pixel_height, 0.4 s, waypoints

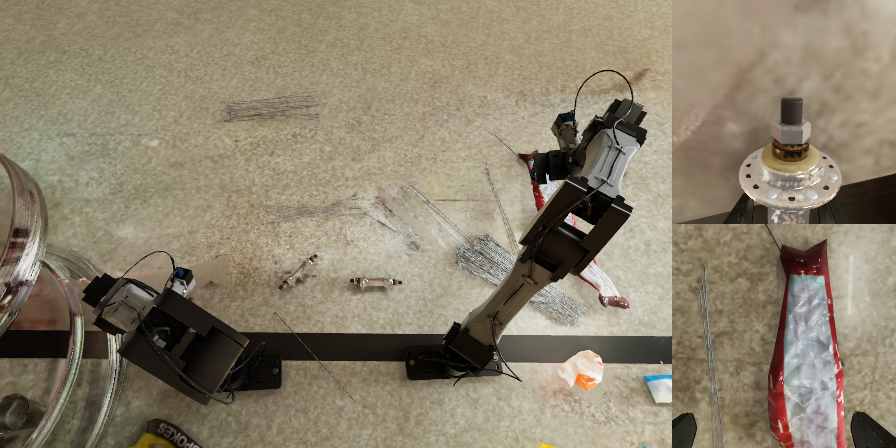R 501 787 540, 3 93 36, 100 -5 6, 92. L -352 900 217, 5 99 13, 96 -1 -28, 39. Camera 922, 0 89 46, 100 1 0

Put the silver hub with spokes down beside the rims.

R554173135500500500501 L180325019502500499461
